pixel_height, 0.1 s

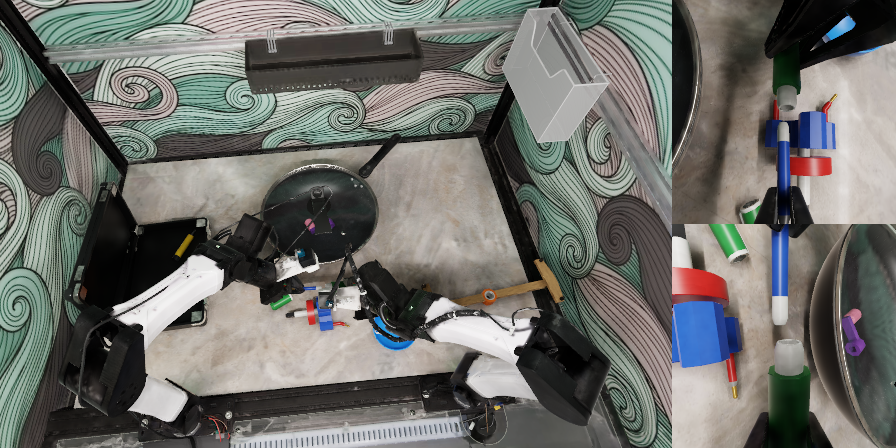R 5 871 358, -51 67 53, 3 -61 79, 20. L -107 849 345, 62 79 3, 19 -11 -98, 7. Camera 968, -2 86 52, 100 3 0

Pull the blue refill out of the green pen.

R349286095501500501480 L298287129501502497493
